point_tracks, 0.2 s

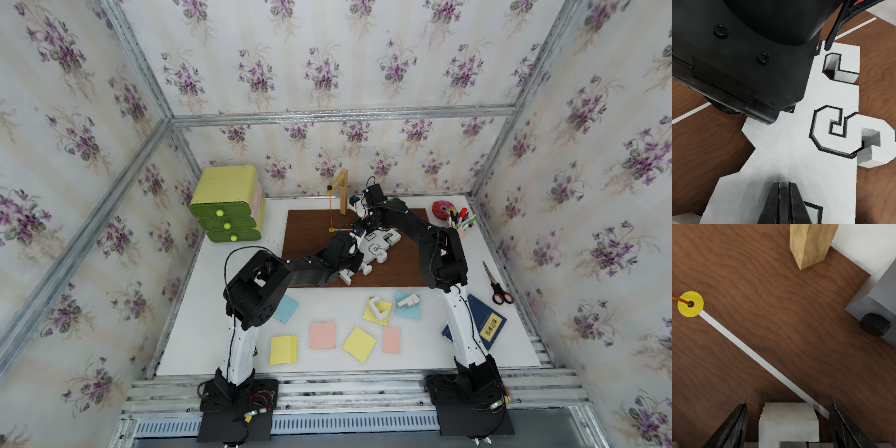R 99 17 1059, -30 27 92, 78 -49 39, 55. L 75 98 975, 49 -15 86, 81 44 -38, 6. Camera 866, -2 -64 -77
0: (374.8, 219.6, 0.949)
1: (354.2, 233.2, 1.045)
2: (368.7, 223.6, 1.074)
10: (341.4, 260.6, 0.872)
11: (360.4, 253.5, 0.970)
12: (354.1, 249.9, 0.980)

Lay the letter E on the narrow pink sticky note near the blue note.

0: (374.8, 219.9, 0.950)
1: (354.1, 233.6, 1.045)
2: (368.8, 223.9, 1.075)
10: (341.4, 260.5, 0.872)
11: (360.4, 253.4, 0.970)
12: (354.2, 249.9, 0.980)
